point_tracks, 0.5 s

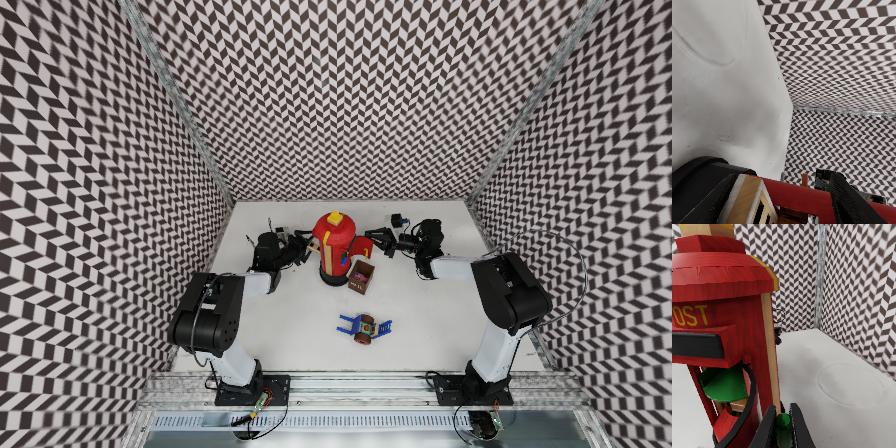R 106 36 753, -97 -19 16, 25 -76 61, 11. L -84 58 817, 69 -38 61, 17 -74 -65, 65. Camera 797, -1 -63 -78
0: (405.5, 242.5, 0.734)
1: (367.5, 238.8, 0.744)
2: (369.0, 231.4, 0.763)
10: (284.4, 256.0, 0.743)
11: (313.7, 231.6, 0.789)
12: (311.3, 248.3, 0.845)

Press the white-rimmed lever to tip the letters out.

0: (405.5, 242.4, 0.734)
1: (367.6, 238.2, 0.746)
2: (368.9, 232.0, 0.761)
10: (284.8, 258.6, 0.752)
11: (313.8, 234.6, 0.799)
12: (311.3, 251.3, 0.854)
